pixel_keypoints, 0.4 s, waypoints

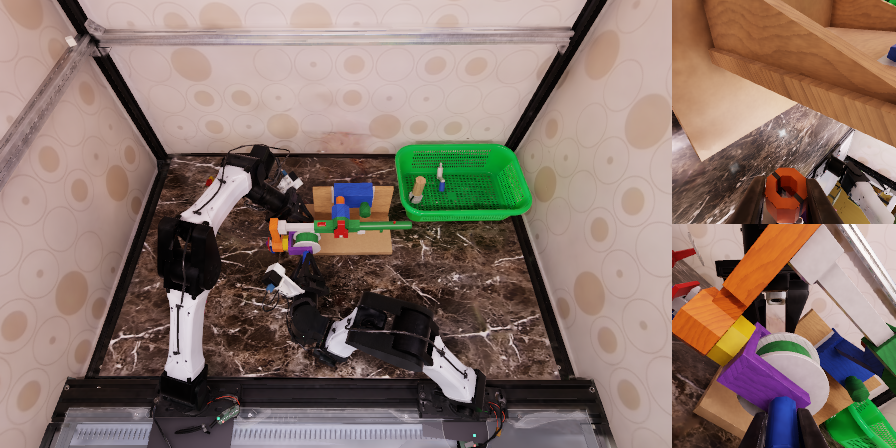R -73 91 872, -1 -87 50, 71 -36 -60, 18. L -82 -10 937, 73 47 50, 68 -38 -63, 25. Camera 912, 0 -53 -85

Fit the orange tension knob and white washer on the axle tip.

R469626500467558498475553503 L431458488472491496467494480
